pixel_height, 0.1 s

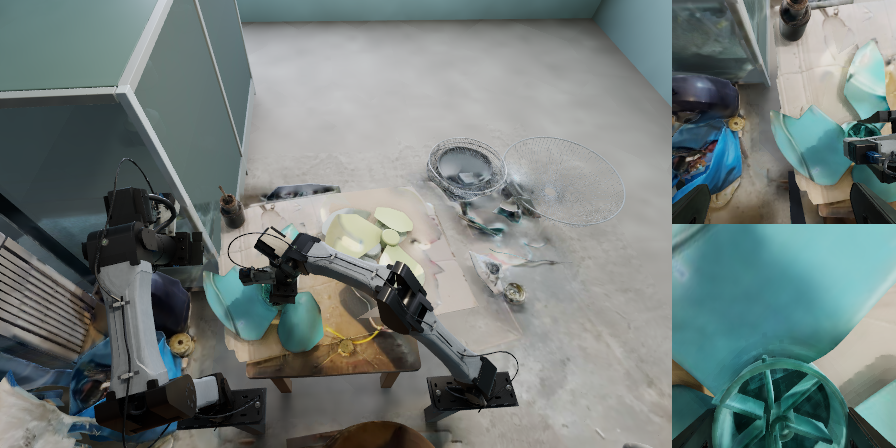R -173 922 411, -39 92 -2, -10 -2 100, 78. L -348 682 396, -4 88 47, 100 0 7, 92. Camera 987, -1 83 56, 100 1 0

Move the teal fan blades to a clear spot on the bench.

R275289069500500502459 L180251305
